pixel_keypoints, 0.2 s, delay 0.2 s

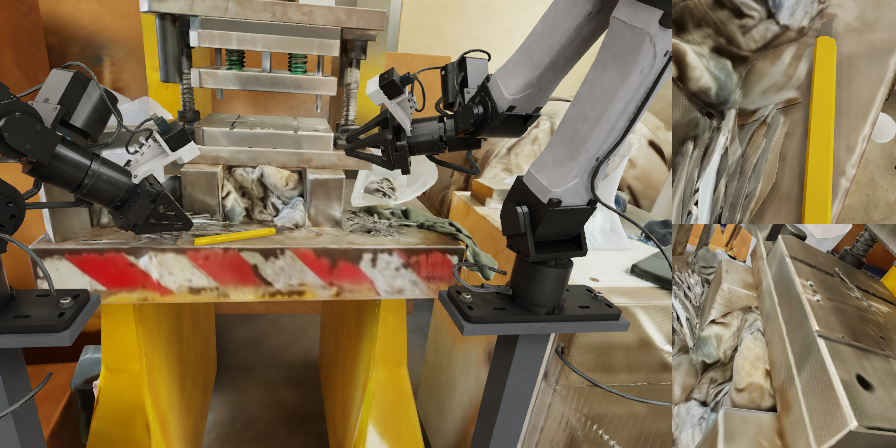R 28 -128 681, -96 6 26, 12 -77 62, 22. L -224 -8 614, 58 38 72, 56 45 -70, 27. Camera 274, 6 -93 -37

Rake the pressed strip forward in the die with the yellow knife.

R591359498513383493515359488 L265433500352498502343478497
